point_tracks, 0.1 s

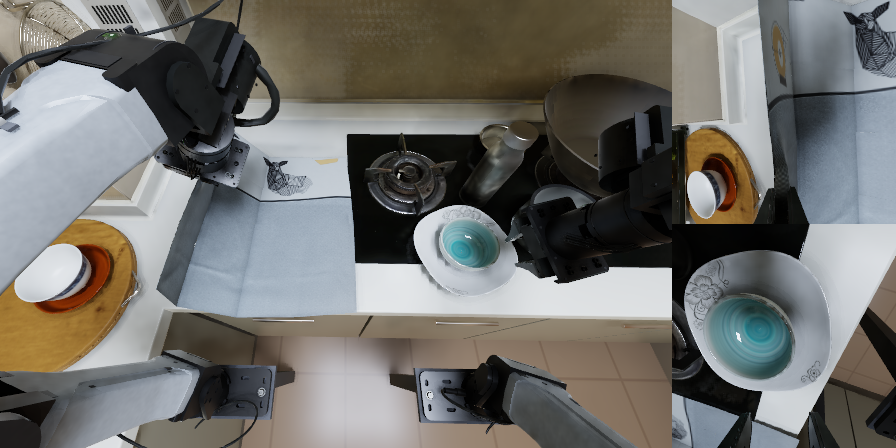R 287 43 417, -4 30 95, 24 93 -28, 36. L -210 -93 430, -43 2 90, 87 29 40, 9. Camera 554, -1 -48 -88
0: (592.1, 230.5, 0.303)
1: (511.0, 234.5, 0.425)
2: (526.5, 268.9, 0.409)
10: (204.7, 144.9, 0.322)
11: (215.4, 169.9, 0.436)
12: (196.6, 163.2, 0.425)

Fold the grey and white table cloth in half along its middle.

0: (592.1, 230.5, 0.303)
1: (511.0, 234.5, 0.425)
2: (526.5, 268.8, 0.409)
10: (245.6, 147.1, 0.334)
11: (231.1, 166.9, 0.438)
12: (218.6, 161.9, 0.428)
